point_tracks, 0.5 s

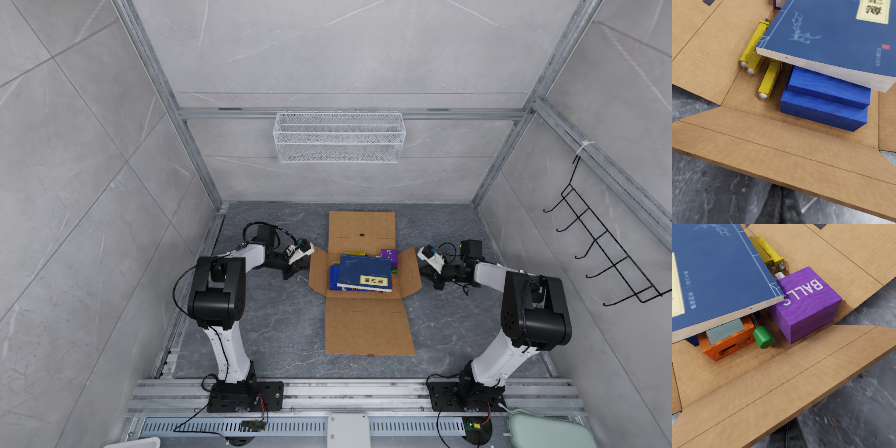R 289 167 951, -70 9 71, 51 -64 58, 0. L -98 150 956, 77 26 58, 24 72 -65, 0. Camera 889, 1 -64 -77
0: (453.7, 273.2, 0.866)
1: (418.0, 273.9, 0.945)
2: (419.9, 269.7, 0.956)
10: (277.3, 260.5, 0.887)
11: (308.5, 269.2, 0.949)
12: (307.5, 264.5, 0.963)

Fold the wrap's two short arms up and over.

0: (443.2, 266.5, 0.840)
1: (407.4, 266.8, 0.920)
2: (409.5, 262.6, 0.931)
10: (290.2, 255.1, 0.859)
11: (321.8, 263.7, 0.922)
12: (320.5, 258.9, 0.935)
